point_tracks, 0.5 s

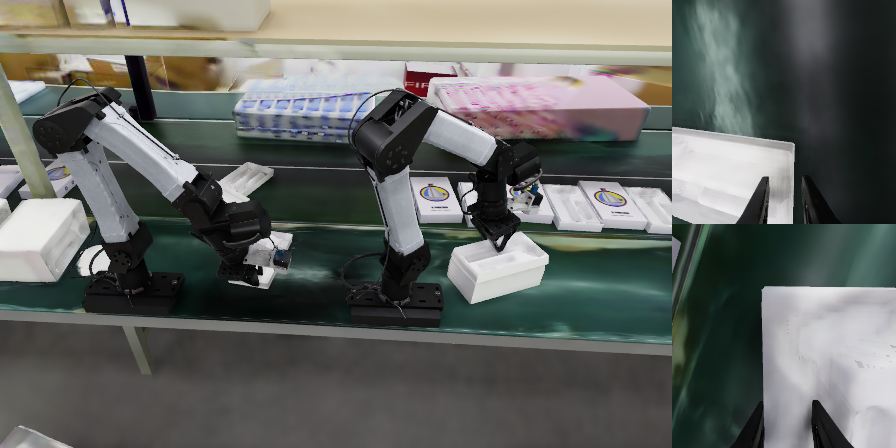R 352 42 1026, 25 73 64, 35 55 -76, 34. L -175 117 1009, 30 61 74, -22 80 -56, 25. Camera 710, 0 -81 -59
0: (492.6, 201.9, 0.949)
1: (487.3, 235.8, 1.047)
2: (502.1, 249.9, 1.006)
10: (230.4, 246.0, 0.921)
11: (252.8, 286.4, 0.996)
12: (259.4, 268.5, 1.022)

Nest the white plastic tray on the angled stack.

0: (491.9, 206.7, 0.957)
1: (486.6, 239.7, 1.054)
2: (500.1, 253.0, 1.017)
10: (232.7, 250.8, 0.925)
11: (255.7, 290.5, 1.000)
12: (262.2, 272.3, 1.026)
